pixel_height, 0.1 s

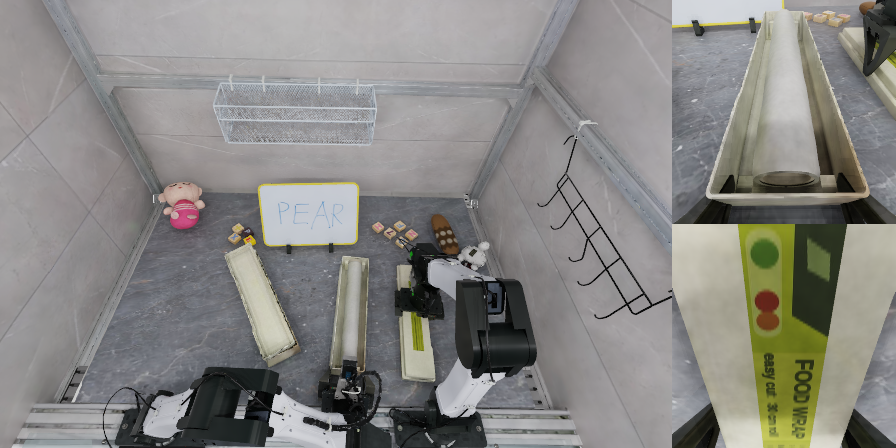R 236 853 388, -1 100 0, 100 1 -9, 79. L 47 842 234, 9 41 91, 100 0 -10, 80. Camera 869, 2 77 64, 100 -2 0

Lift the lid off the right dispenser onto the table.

R414315017499500500514 L347372027500500500491
